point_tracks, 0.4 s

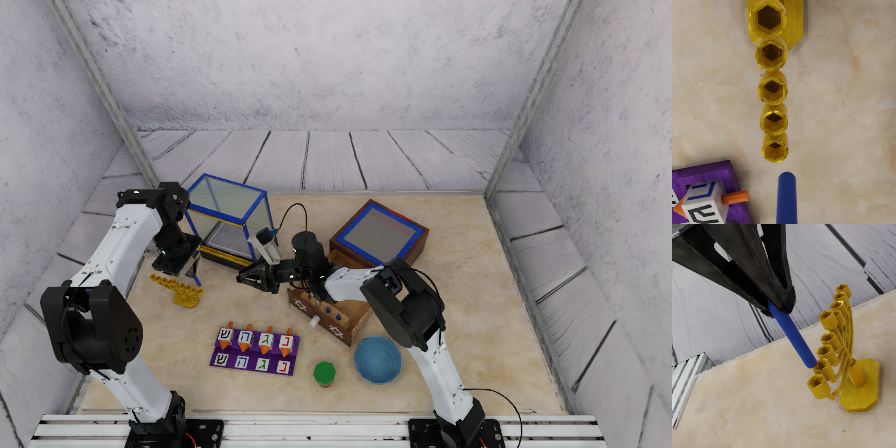R -228 127 854, -99 12 4, -1 -37 93, 24. L -351 117 843, 1 64 77, 32 -73 61, 8. Camera 879, 0 -65 -76
0: (291.3, 270.3, 0.850)
1: (240.7, 280.4, 0.834)
2: (244.9, 271.4, 0.875)
10: (172.0, 242.7, 0.751)
11: (193.6, 268.0, 0.851)
12: (187.1, 277.4, 0.835)

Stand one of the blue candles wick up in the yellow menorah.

0: (291.4, 270.5, 0.851)
1: (240.8, 280.7, 0.835)
2: (245.0, 271.7, 0.876)
10: (170.8, 244.4, 0.751)
11: (191.7, 270.7, 0.849)
12: (186.2, 278.5, 0.835)
